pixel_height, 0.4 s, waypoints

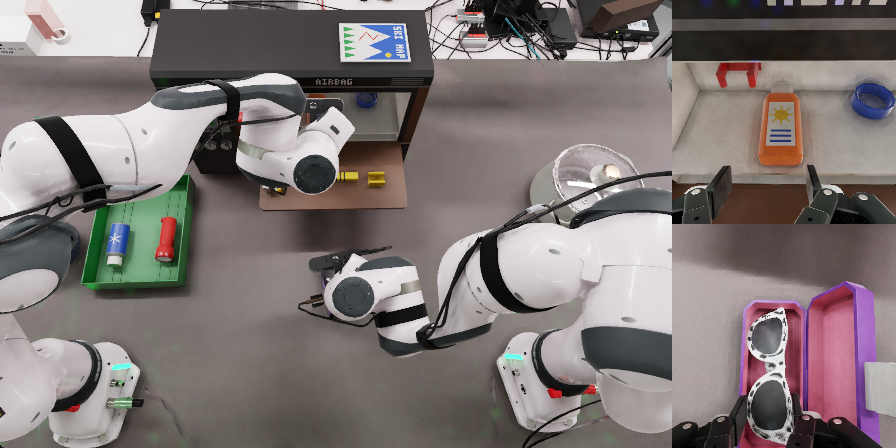R 35 1008 230, -5 97 23, 97 -1 25, 41. L -28 804 589, -3 67 75, 100 0 4, 66. Camera 1049, 3 92 39, 100 -3 0

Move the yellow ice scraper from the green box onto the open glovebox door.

R338296037500500501483 L318126250503501500501
